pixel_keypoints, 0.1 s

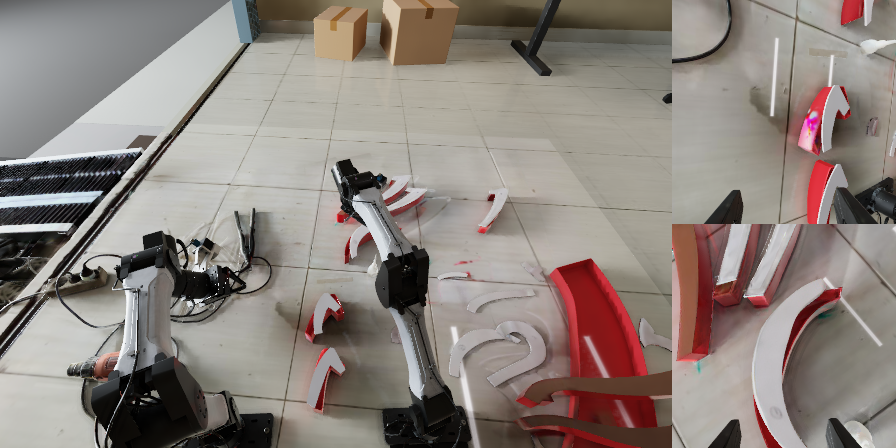R 95 -27 939, 29 22 93, 76 53 -36, 50. L -249 159 733, 51 26 82, 83 -40 -39, 53. Camera 854, 1 -67 -74

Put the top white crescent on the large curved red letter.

R522471503522481501538495504 L354590500410589498388605502
